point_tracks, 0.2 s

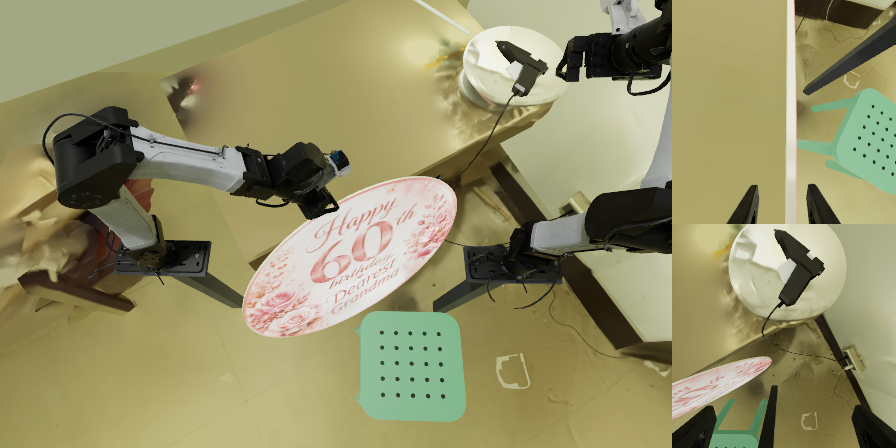R 446 -272 659, 2 -14 99, 100 -1 -2, 95. L -12 -49 867, 58 19 80, 48 71 -51, 34. Camera 839, -1 -35 -94
0: (642.6, 47.0, 0.541)
1: (555.9, 70.1, 0.661)
2: (622.0, 68.7, 0.658)
10: (296.6, 189.1, 0.771)
11: (336.3, 210.8, 0.853)
12: (325.4, 194.9, 0.881)

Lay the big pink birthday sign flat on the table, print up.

10: (303.1, 194.5, 0.782)
11: (341.7, 213.9, 0.864)
12: (332.3, 200.3, 0.889)
